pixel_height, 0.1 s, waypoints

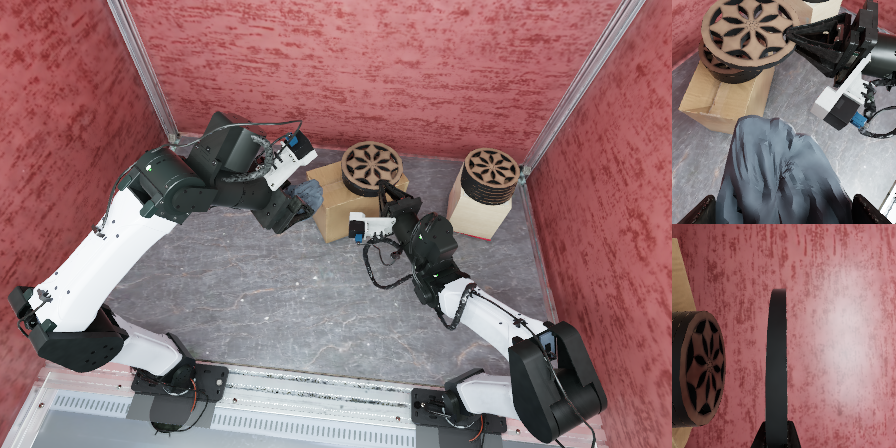R 119 623 519, -39 -7 92, 3 -100 -6, 9. L -56 532 415, 59 69 42, 58 0 -82, 74. Camera 904, 2 83 56, 100 -3 0

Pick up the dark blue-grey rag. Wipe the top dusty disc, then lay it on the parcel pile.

R381190243493499496491 L294201371500500501459
